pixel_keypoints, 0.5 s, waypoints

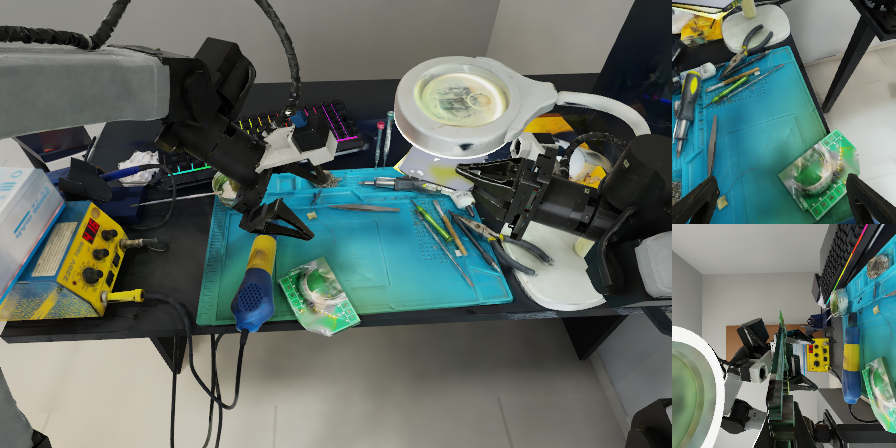R 157 -61 539, -89 -34 29, -1 67 74, 9. L -32 -26 574, 76 50 43, -17 78 -60, 92. Camera 551, 0 -67 -74

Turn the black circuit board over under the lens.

R729475503629417507624438499 L398393500467524497484423502
